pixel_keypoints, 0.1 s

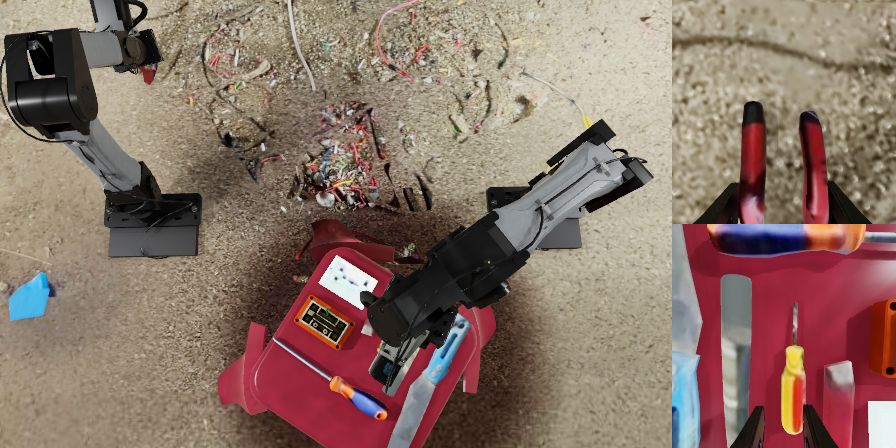R 96 162 743, -19 53 82, -86 -50 12, 26. L -442 -391 1115, -16 -31 94, 95 -30 6, 54. Camera 1019, 0 -21 -98

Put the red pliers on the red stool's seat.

R602584449582653454554622454 L288228460309227463294233465
